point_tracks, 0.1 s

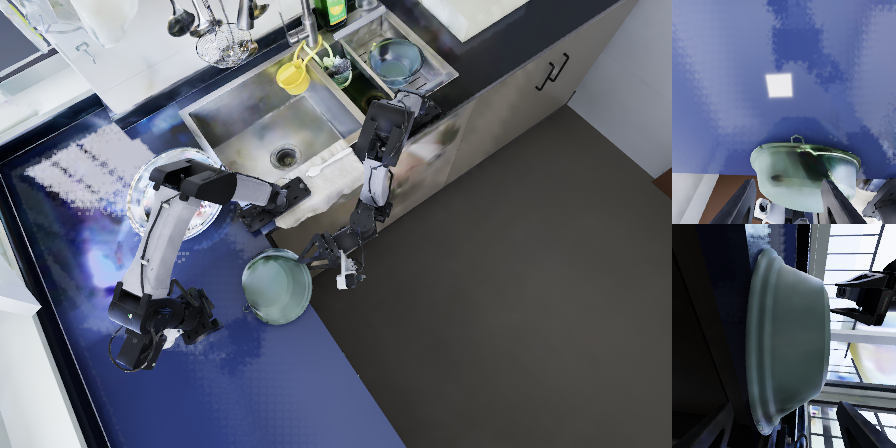R -74 99 1022, -87 50 -2, -16 -31 -94, 78. L -275 210 904, 28 28 92, -50 -77 38, 49. Camera 1006, -6 -37 -93
0: (347.7, 239.4, 1.024)
1: (310.9, 267.0, 1.068)
2: (302.1, 258.6, 0.977)
10: (179.4, 313.9, 0.793)
11: (207.6, 304.6, 0.917)
12: (219.4, 331.0, 0.891)

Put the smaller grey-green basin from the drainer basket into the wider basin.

0: (342.9, 242.2, 1.018)
1: (304.9, 268.5, 1.053)
2: (297.6, 262.1, 0.977)
10: (157.3, 283.0, 0.815)
11: (195.9, 276.0, 0.935)
12: (199.7, 304.8, 0.909)
